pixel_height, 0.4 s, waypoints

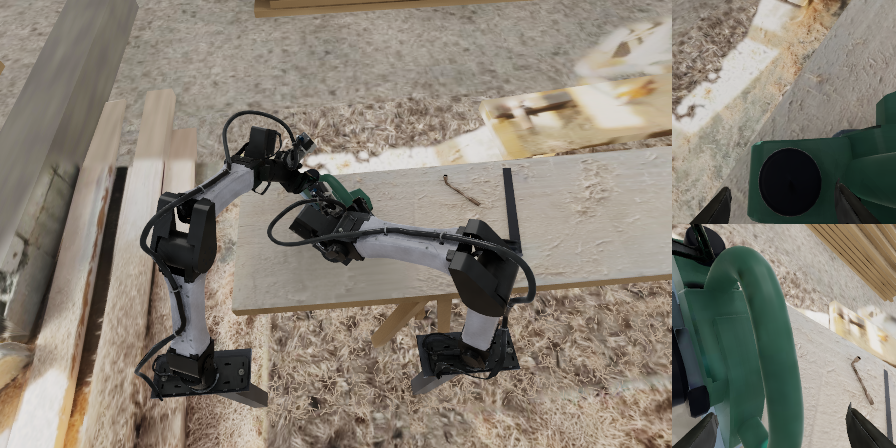R 16 774 481, 18 54 82, 78 -58 22, 77. L -102 834 642, 59 68 44, 61 -2 -79, 63. Camera 932, -2 87 50, 100 2 0

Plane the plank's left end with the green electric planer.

R355213126496499494501 L311174082501499500501
